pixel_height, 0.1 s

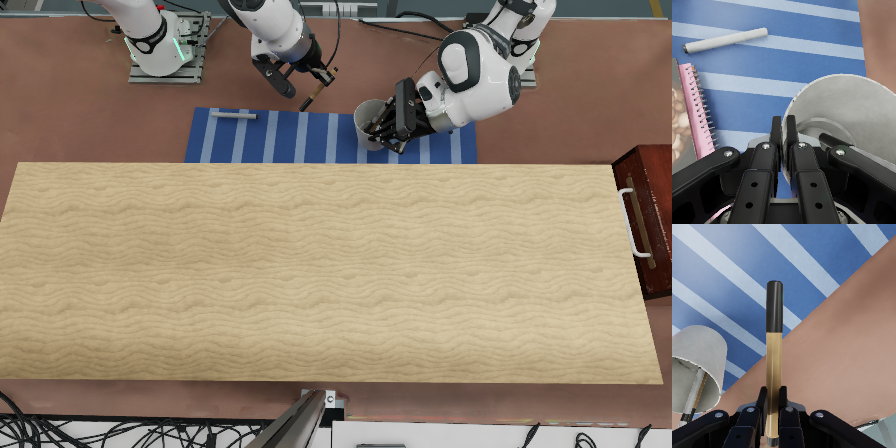R -30 819 659, 33 92 22, -62 4 79, 12. L 91 887 536, -71 69 10, 1 -14 99, 7. Camera 1034, -1 95 32, 100 1 0

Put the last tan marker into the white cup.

R346068273523508468488 L374137147500500500494
